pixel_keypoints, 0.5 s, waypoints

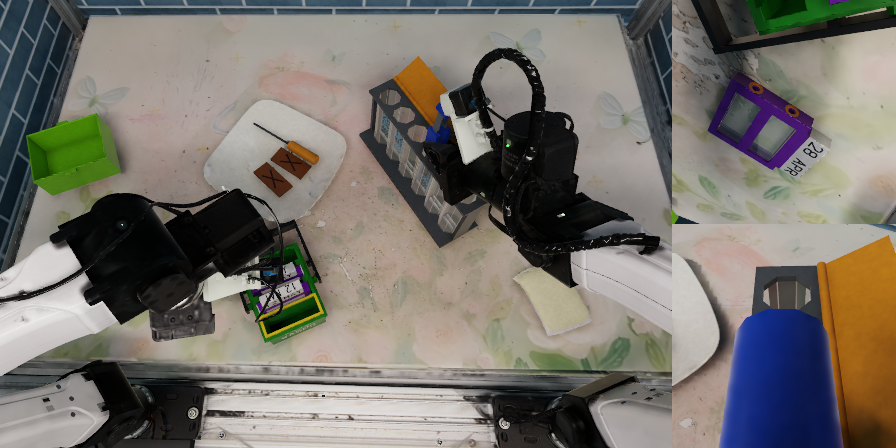R 149 -115 647, -44 -51 74, 86 -47 18, 25. L -194 73 580, -23 12 97, 11 99 -10, 81. Camera 709, -3 -38 -93

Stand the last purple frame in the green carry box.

R661434498591388498614370497 L300566519352628517315524520
